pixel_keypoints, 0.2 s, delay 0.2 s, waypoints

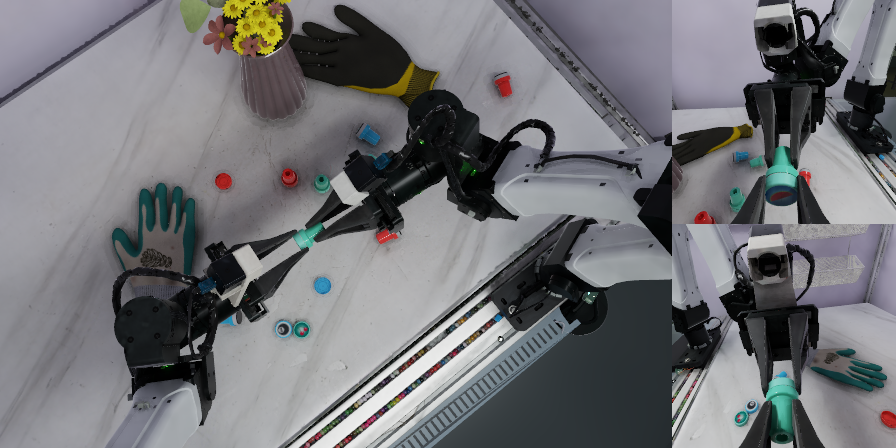R -18 5 609, -85 53 2, -52 -83 22, 17. L -52 27 609, 83 -55 10, 56 82 -12, 24. Camera 773, 0 -18 -98

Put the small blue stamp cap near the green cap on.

R568428492491522489480499483 L377615496468549485453516485
